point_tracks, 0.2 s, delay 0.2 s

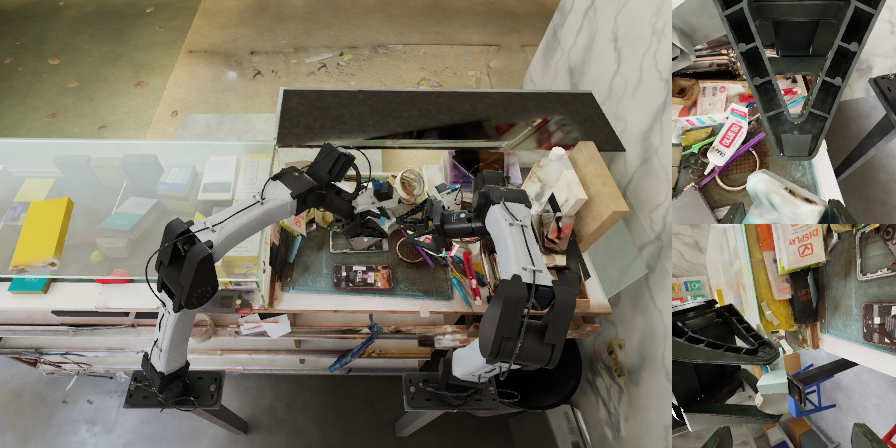R 154 13 832, -87 10 48, 44 59 68, 66. L 106 4 844, 83 42 35, -18 82 -55, 46. Camera 938, 1 -56 -83
0: (462.9, 224.4, 0.775)
1: (399.9, 218.0, 0.803)
2: (412.3, 240.9, 0.861)
10: (338.6, 202.0, 0.801)
11: (381.9, 238.4, 0.826)
12: (385.2, 214.0, 0.862)

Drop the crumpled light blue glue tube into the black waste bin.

0: (461.3, 223.3, 0.776)
1: (398.5, 215.9, 0.802)
2: (410.0, 239.3, 0.861)
10: (343.0, 203.1, 0.810)
11: (386.5, 234.6, 0.839)
12: (388.6, 221.1, 0.860)
